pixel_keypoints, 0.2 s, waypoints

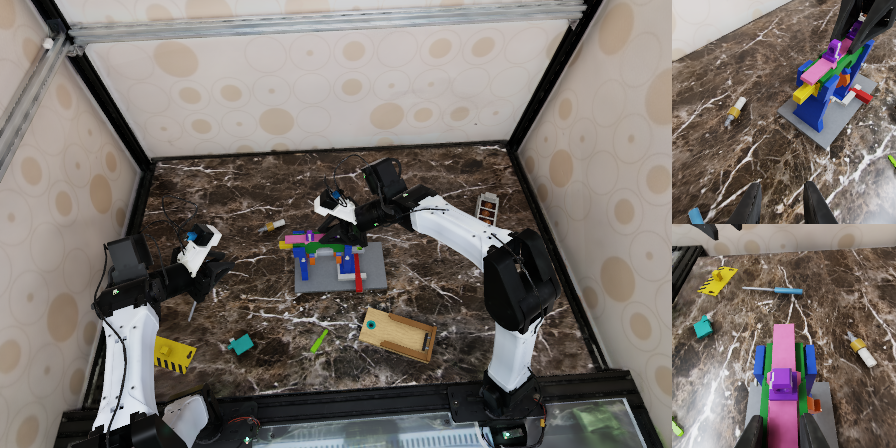R -26 24 883, -85 35 40, -6 -81 59, 22. L -232 78 815, 60 -24 77, 72 58 -38, 28. Camera 927, 0 -54 -84

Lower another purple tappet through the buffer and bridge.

R538481480490521478489496478 L335586500396567500381545500
